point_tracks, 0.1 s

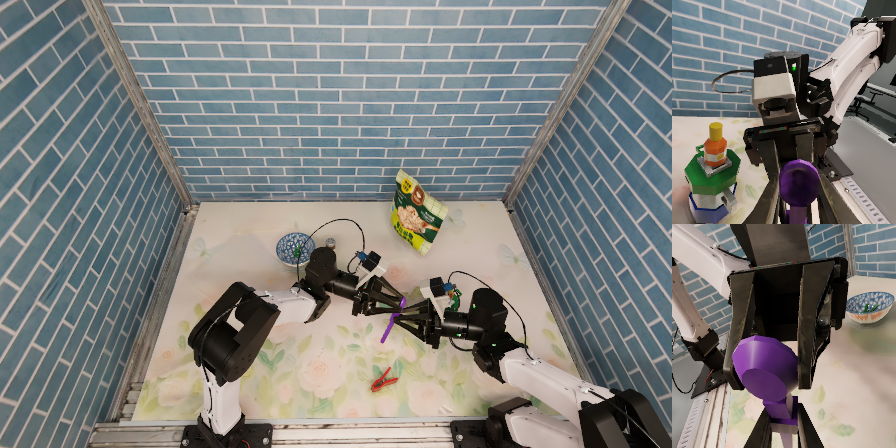R 144 211 783, -97 -8 23, 24 -47 85, 17. L 136 174 758, 93 28 -25, -36 54 -76, 28. Camera 916, 1 -63 -77
0: (454.6, 324.7, 0.755)
1: (398.7, 322.8, 0.767)
2: (400.0, 311.3, 0.798)
10: (346.7, 285.5, 0.788)
11: (395.1, 311.0, 0.740)
12: (400.1, 295.3, 0.776)

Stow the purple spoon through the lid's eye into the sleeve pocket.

0: (457.1, 319.8, 0.740)
1: (400.5, 313.0, 0.754)
2: (401.5, 304.9, 0.772)
10: (346.1, 291.1, 0.802)
11: (393.2, 316.0, 0.754)
12: (397.3, 305.6, 0.785)
